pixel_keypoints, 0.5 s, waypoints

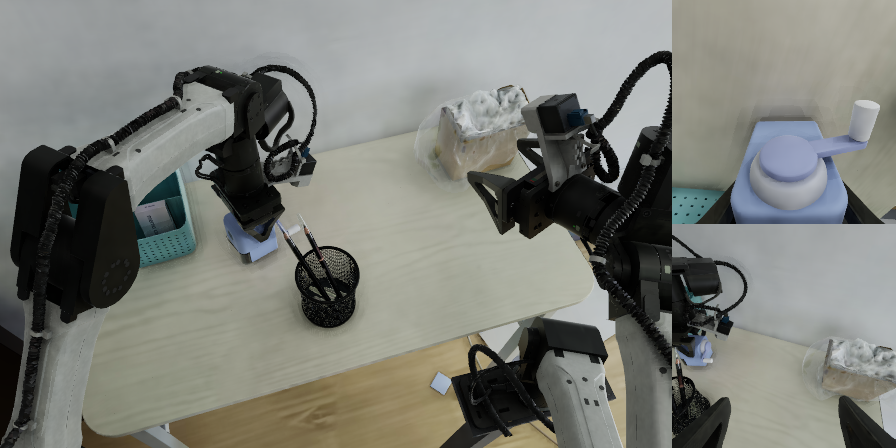R 197 -73 613, -53 -49 69, 82 -50 28, 78. L -129 -2 804, 2 62 78, 57 63 -52, 57. Camera 740, 0 -54 -84

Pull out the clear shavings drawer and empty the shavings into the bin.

R747487507629453500681397508 L407416530428509541408468527
